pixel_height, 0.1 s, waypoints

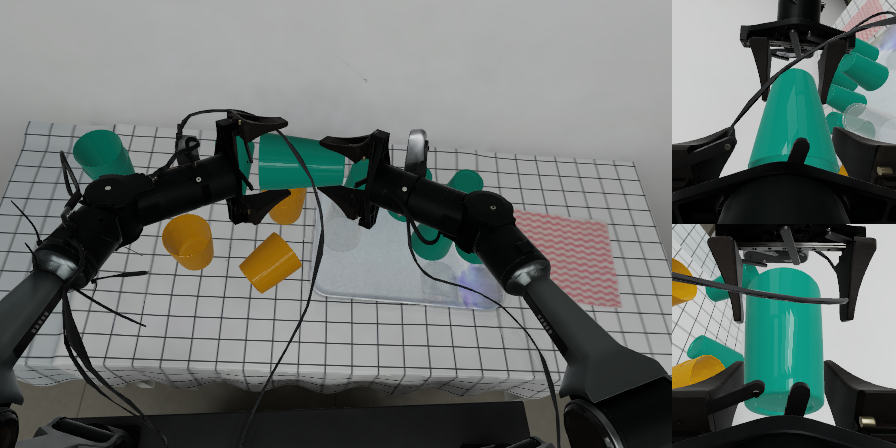R 32 541 368, -84 23 49, 1 -90 44, 65. L -41 529 366, 81 24 53, 4 88 -47, 99. Camera 838, 7 89 45, 100 -8 0

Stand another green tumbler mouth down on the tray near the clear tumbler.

R331165300500499500459 L278163301500501503501
